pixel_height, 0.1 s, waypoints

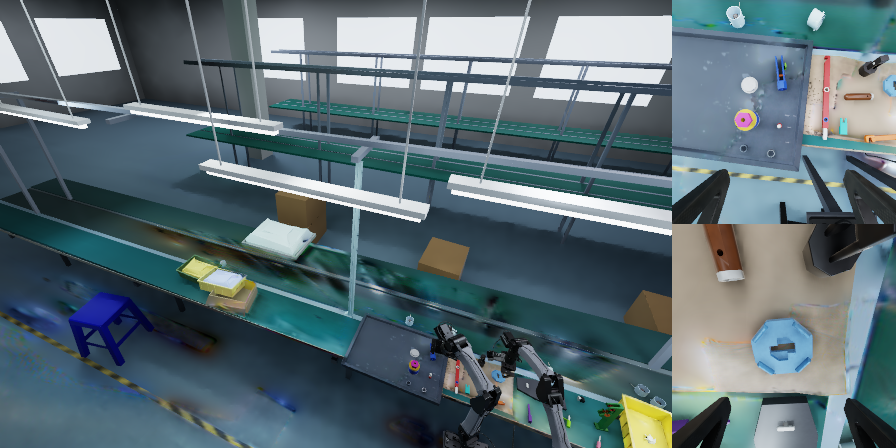R 960 1661 1060, 0 100 5, 41 -5 91, 92. L 555 1424 1012, 14 86 49, 95 1 -30, 92. Camera 1754, 0 54 84, 100 0 0

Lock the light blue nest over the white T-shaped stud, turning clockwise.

R503370080498494498500
